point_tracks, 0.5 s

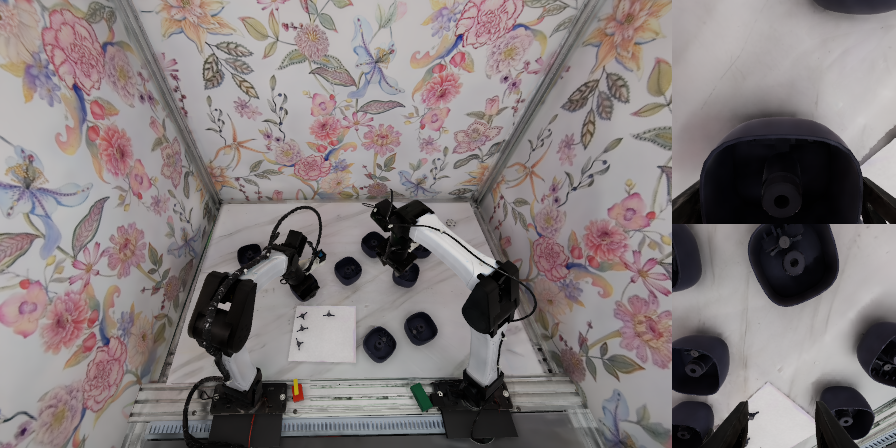R 170 133 856, 0 62 78, 67 58 -46, 47. L -108 204 947, 19 50 85, 66 57 -48, 96. Camera 910, 0 -64 -77
0: (398.6, 245.5, 0.762)
1: (383.7, 260.8, 0.872)
2: (400.4, 275.0, 0.841)
10: (292.2, 272.1, 0.845)
11: (314.6, 296.7, 0.919)
12: (293.5, 273.3, 0.975)

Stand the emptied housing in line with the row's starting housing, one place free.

0: (398.3, 246.5, 0.766)
1: (384.2, 261.8, 0.876)
2: (400.8, 276.1, 0.843)
10: (292.1, 271.5, 0.846)
11: (312.0, 293.7, 0.925)
12: (295.4, 275.1, 0.970)
